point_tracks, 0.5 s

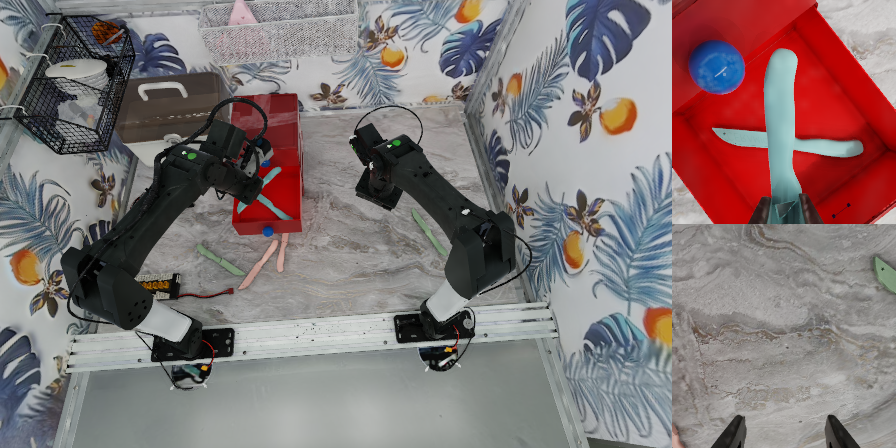R 103 -63 875, 1 26 97, 89 43 -13, 45. L -198 -87 844, 24 8 97, 83 51 -25, 18. Camera 909, -1 -45 -89
0: (381.9, 181.8, 0.760)
1: (364.9, 194.1, 0.880)
2: (388.1, 204.9, 0.871)
10: (229.2, 179.0, 0.728)
11: (261.6, 192.7, 0.839)
12: (249.7, 185.2, 0.849)

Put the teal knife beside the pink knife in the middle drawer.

0: (386.1, 183.2, 0.752)
1: (368.9, 195.6, 0.873)
2: (392.7, 206.9, 0.863)
10: (229.2, 177.6, 0.743)
11: (261.6, 190.6, 0.853)
12: (256.3, 185.9, 0.859)
